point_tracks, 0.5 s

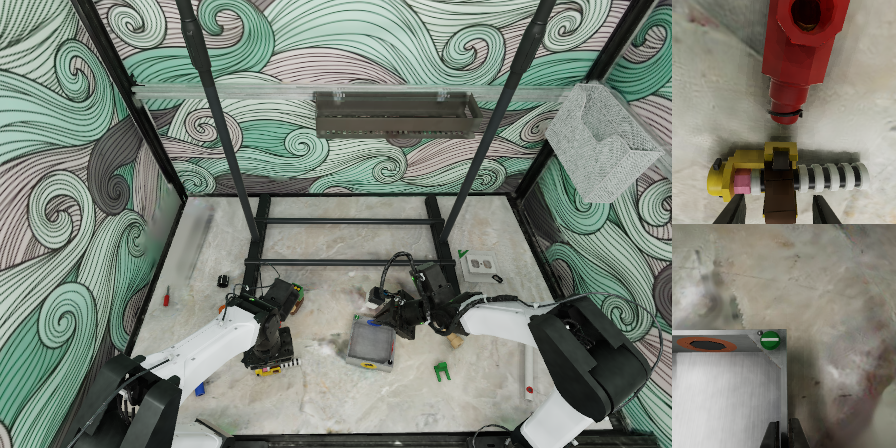R 107 240 837, -70 33 64, 21 -76 62, 4. L -145 312 770, -1 62 78, 97 -18 16, 37. Camera 844, 1 -63 -78
0: (419.8, 312.0, 0.760)
1: (378.1, 324.1, 0.829)
2: (379.4, 315.2, 0.844)
10: (264.9, 341.1, 0.676)
11: (285.4, 356.2, 0.774)
12: (260.6, 362.4, 0.765)

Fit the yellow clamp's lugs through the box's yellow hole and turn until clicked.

0: (419.7, 312.0, 0.760)
1: (378.1, 323.3, 0.831)
2: (379.1, 315.8, 0.843)
10: (265.0, 341.2, 0.676)
11: (277.4, 358.0, 0.772)
12: (268.7, 360.2, 0.768)
